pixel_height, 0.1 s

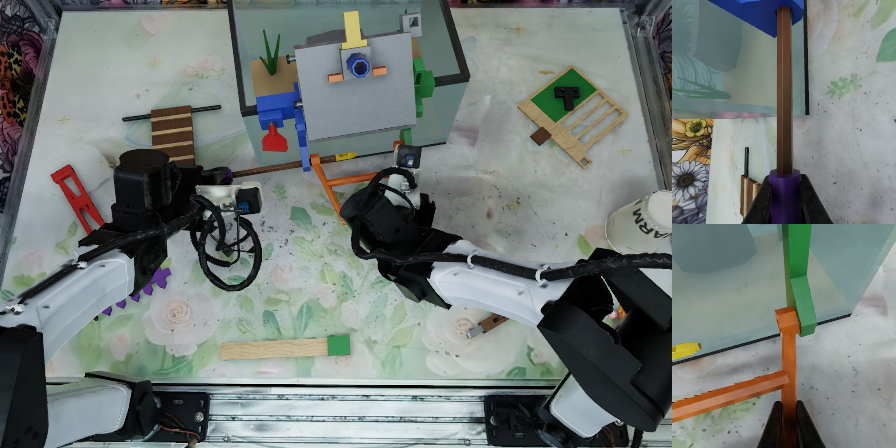R 84 783 345, 6 58 81, 99 5 -11, 10. L -192 767 360, 39 60 69, 11 72 -69, 20. Camera 844, -1 94 34, 100 2 0

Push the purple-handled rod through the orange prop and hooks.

R396189061500500500490 L232176075499499499480
